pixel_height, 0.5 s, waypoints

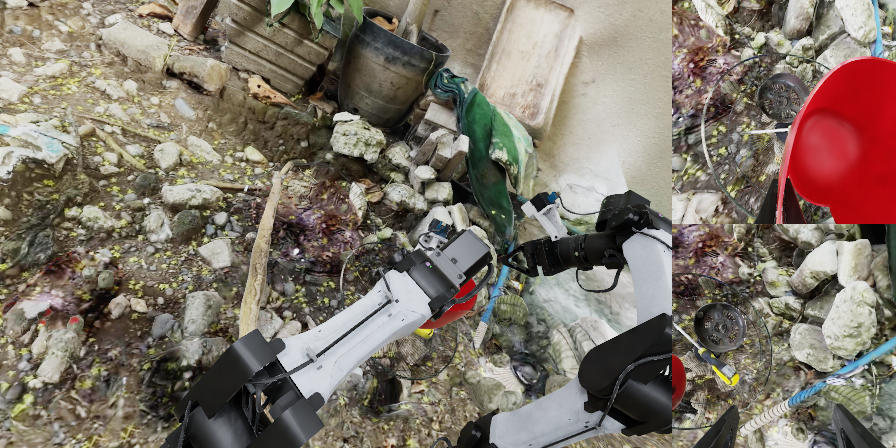R 567 482 486, -23 87 45, 89 -1 46, 70. L 322 521 388, 32 74 58, 92 -11 -37, 4. Camera 725, 25 70 67, 94 -34 0

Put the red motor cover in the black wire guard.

R518257244500500500501 L400298171497499506496
